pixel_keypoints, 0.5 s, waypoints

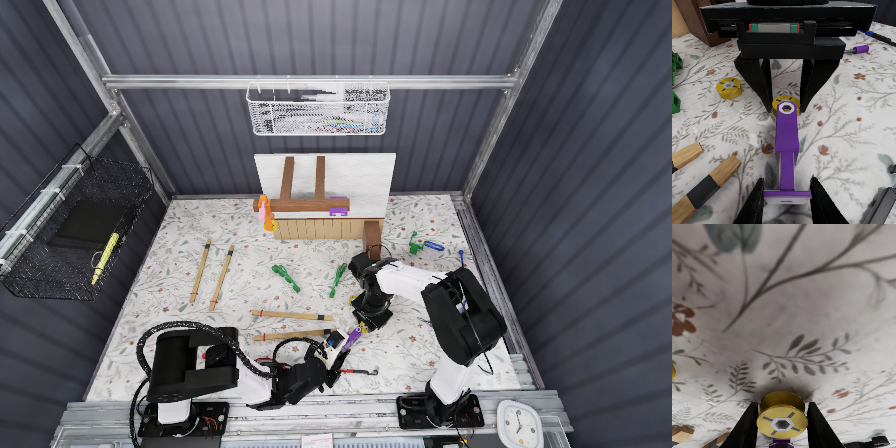R 85 289 896, -12 73 67, 71 54 -45, 32. L 16 333 842, 63 -22 74, 71 54 -45, 29. Camera 891, 0 -64 -77

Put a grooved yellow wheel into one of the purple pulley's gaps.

R537617496526649490531655506 L475722501511693502500676499
